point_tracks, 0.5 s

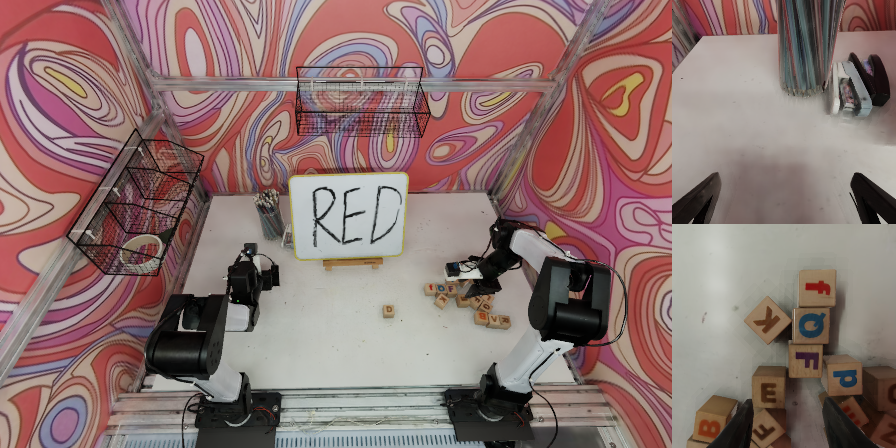R 381 187 905, -32 63 70, -4 -75 66, 52. L -243 129 955, -8 -39 92, 100 -2 8, 94. Camera 882, 0 -64 -77
0: (493.9, 265.7, 0.821)
1: (470.0, 298.8, 0.882)
2: (462.2, 277.1, 0.929)
10: (250.9, 288.3, 0.845)
11: (276.1, 265.2, 0.960)
12: (238.7, 266.3, 0.950)

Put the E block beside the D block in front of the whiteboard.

0: (495.4, 271.8, 0.808)
1: (472.4, 304.4, 0.873)
2: (465.8, 281.7, 0.920)
10: (250.9, 288.2, 0.845)
11: (276.1, 265.2, 0.960)
12: (238.7, 266.3, 0.950)
